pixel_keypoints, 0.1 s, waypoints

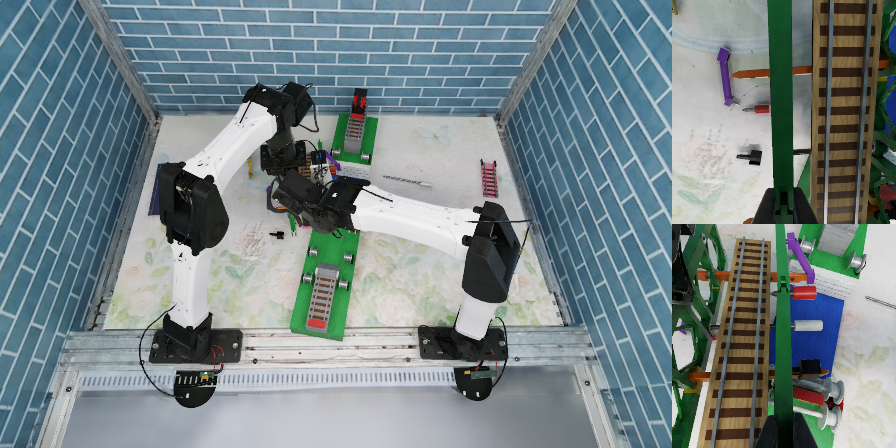R -21 -50 831, -1 -22 98, 99 -12 -1, 11. L -117 -118 897, 2 42 91, 99 -10 3, 12. Camera 890, 2 -49 -87

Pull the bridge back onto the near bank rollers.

R491483483486465483494463484 L444380477456422483448424483
